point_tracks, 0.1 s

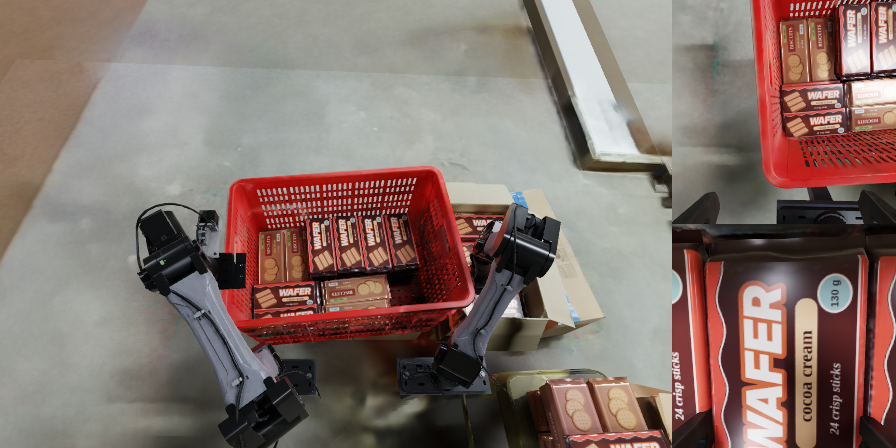R 459 168 1133, 35 45 82, -1 88 -48, 83. L -241 98 764, 0 13 99, 100 -3 1, 91. Camera 1480, 0 -48 -88
0: (484.9, 265.0, 1.034)
1: (482.7, 263.3, 1.158)
2: (488.8, 295.3, 1.108)
10: (198.1, 271.0, 0.645)
11: (246.4, 270.6, 0.764)
12: (192.5, 272.1, 0.764)

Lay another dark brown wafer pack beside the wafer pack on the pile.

0: (484.0, 266.2, 1.039)
1: (481.3, 265.0, 1.162)
2: (487.5, 296.6, 1.113)
10: (198.0, 271.1, 0.645)
11: (246.5, 270.5, 0.764)
12: (192.3, 272.1, 0.764)
